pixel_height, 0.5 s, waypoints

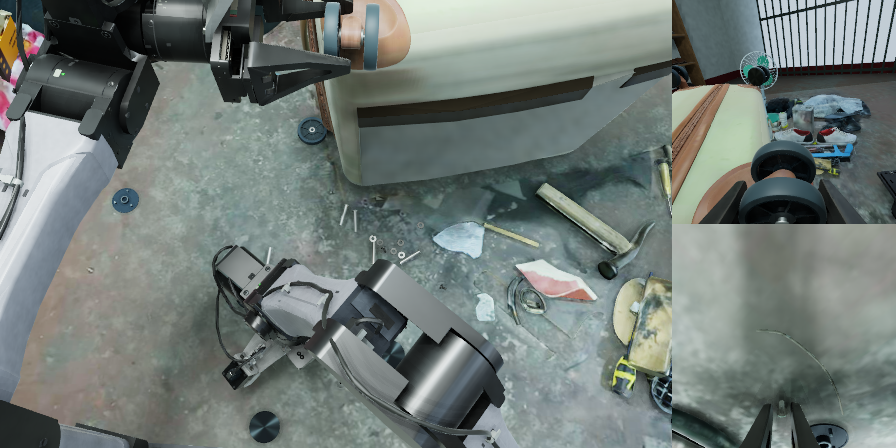R -55 895 149, 3 100 0, -65 2 76, 15. L -1 389 301, 100 2 -5, -5 11 -99, 52. Camera 913, 0 94 34, 100 0 0

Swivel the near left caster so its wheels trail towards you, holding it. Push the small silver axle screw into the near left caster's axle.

R299335017502500500509 L333033525500501500493
